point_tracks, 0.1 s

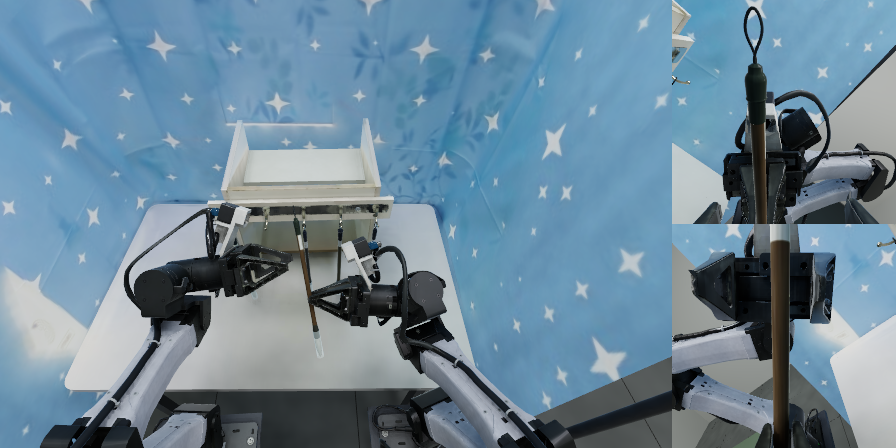R -36 133 602, -99 -6 -9, -8 -15 98, 9. L -91 67 573, 99 -14 -2, 0 14 -99, 65. Camera 849, 1 -65 -76
0: (381.3, 300.9, 0.613)
1: (315.9, 301.2, 0.588)
2: (315.5, 295.3, 0.616)
10: (213.4, 272.7, 0.575)
11: (278.4, 269.7, 0.531)
12: (286.1, 257.1, 0.616)

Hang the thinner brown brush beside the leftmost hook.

0: (381.3, 301.0, 0.613)
1: (315.9, 300.3, 0.592)
2: (315.6, 296.2, 0.612)
10: (223.1, 265.6, 0.584)
11: (287.9, 263.6, 0.540)
12: (294.1, 250.2, 0.624)
